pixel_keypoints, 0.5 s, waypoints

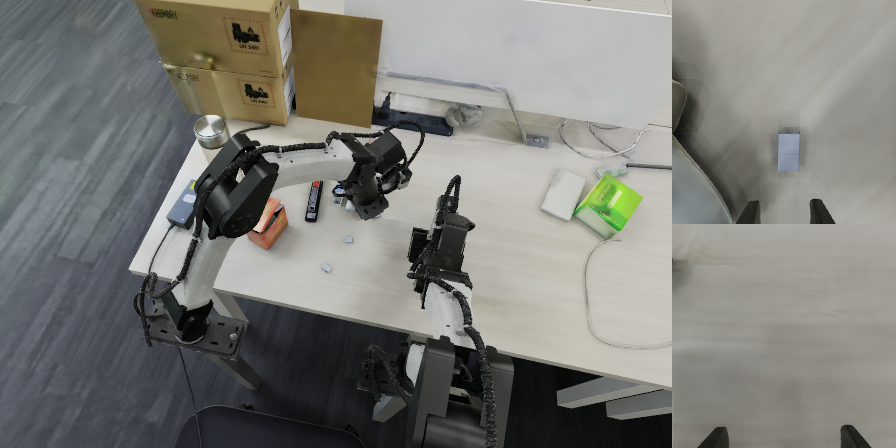R 213 28 885, 15 -31 94, 98 16 -10, 57. L 80 -33 959, 20 37 91, 48 77 -42, 25. Camera 855, 0 -50 -86

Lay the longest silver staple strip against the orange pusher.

R601551500577515500615523500 L527445500541487500533469498
